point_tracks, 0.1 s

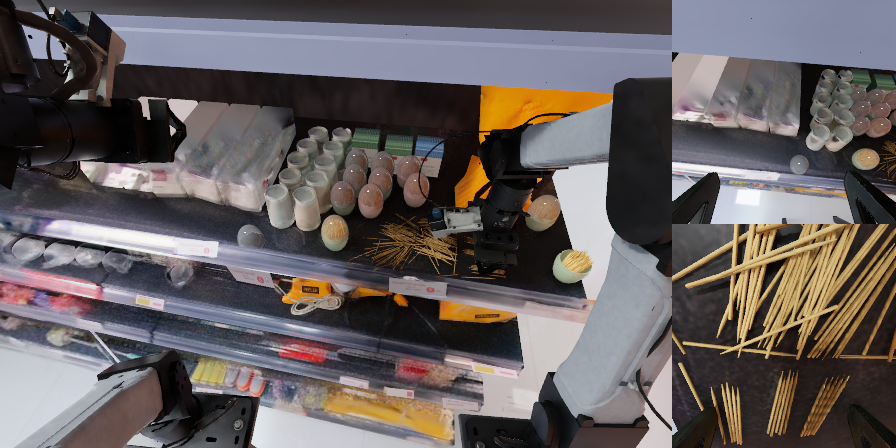R 283 49 673, 4 63 77, 14 -77 62, 92. L -247 -122 449, 12 -27 96, 99 4 -11, 92. Camera 572, -4 -64 -76
0: (501.6, 208.3, 0.580)
1: (485.1, 274.2, 0.638)
2: (478.3, 227.0, 0.708)
10: (66.0, 131.5, 0.335)
11: (186.7, 130.9, 0.443)
12: (106.4, 129.8, 0.456)

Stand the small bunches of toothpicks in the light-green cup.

0: (502.3, 206.0, 0.578)
1: (485.0, 271.9, 0.637)
2: (478.4, 224.6, 0.706)
10: (66.0, 131.4, 0.335)
11: (186.7, 130.8, 0.443)
12: (106.4, 129.7, 0.456)
